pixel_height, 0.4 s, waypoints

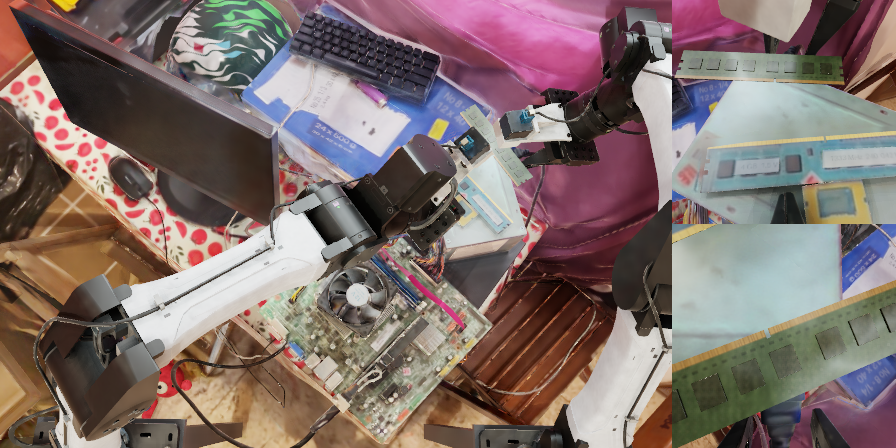R 264 752 352, -50 87 -4, -19 -6 98, 36. L 145 714 276, 60 68 42, 58 -1 -81, 0. Camera 1207, 0 95 31, 100 0 0

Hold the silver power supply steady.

R519155450499500502499 L444194489499499501500
